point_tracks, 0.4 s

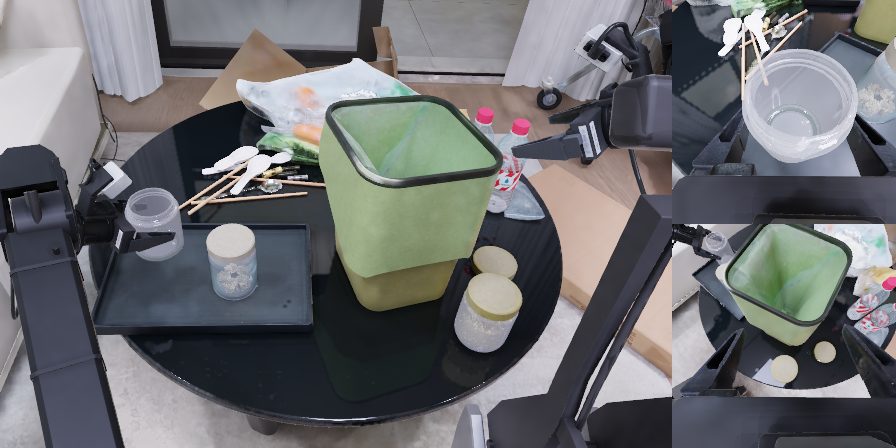R 252 -111 646, -64 2 77, 67 -47 57, 100. L -309 -6 892, 62 -9 78, 68 55 -48, 86. Camera 719, 6 -73 -68
0: (649.9, 115.9, 0.554)
1: (519.1, 152.6, 0.612)
2: (563.1, 115.7, 0.681)
10: (81.5, 227.6, 0.798)
11: (169.2, 238.4, 0.866)
12: (136.7, 204.0, 0.917)

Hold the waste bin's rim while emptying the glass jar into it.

0: (652.4, 114.6, 0.552)
1: (520.7, 152.7, 0.608)
2: (564.2, 115.1, 0.678)
10: (83.0, 237.3, 0.810)
11: (166.0, 242.7, 0.882)
12: (140.8, 216.7, 0.924)
